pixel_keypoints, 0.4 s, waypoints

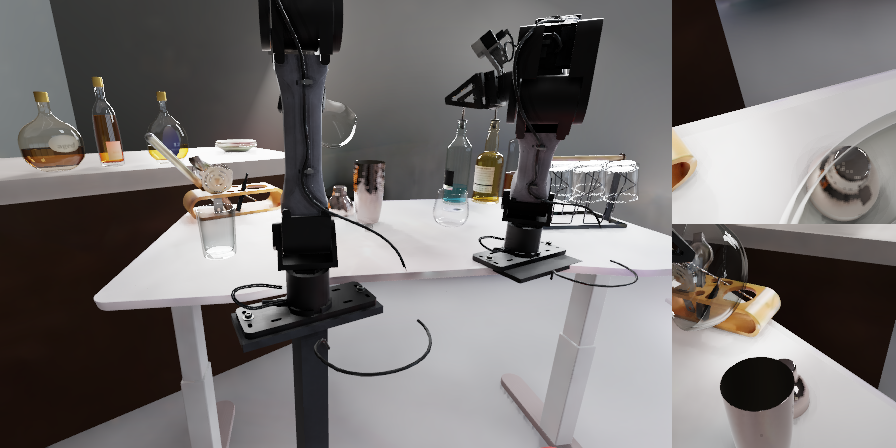R 269 -276 774, -81 4 58, 56 -24 79, 92. L -67 -253 860, 11 32 94, 99 6 -14, 7. Camera 276, 0 -95 -30

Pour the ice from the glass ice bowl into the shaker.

R681293500613313496627316503 L445350484464426424456428425
